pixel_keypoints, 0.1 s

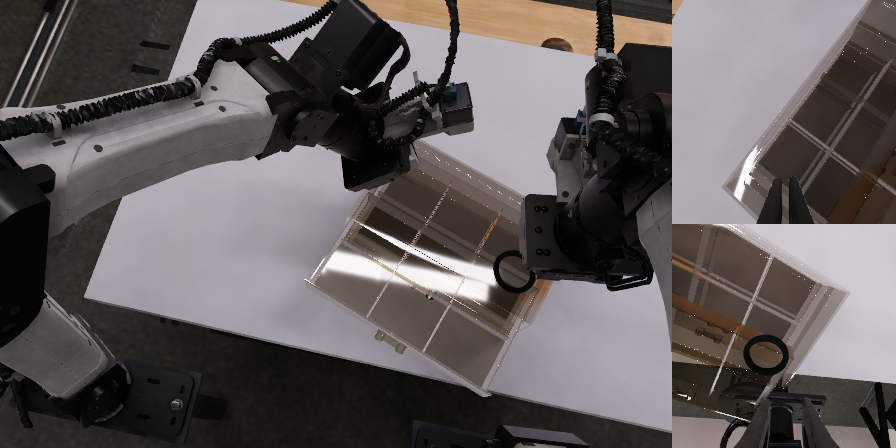R 211 38 555, 2 34 94, 100 7 -5, 23. L 84 -74 653, 62 20 76, 10 94 -32, 5. Camera 709, 0 -34 -94

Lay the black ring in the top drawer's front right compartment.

R765492511692548510731552513 L504359511565430512561396515
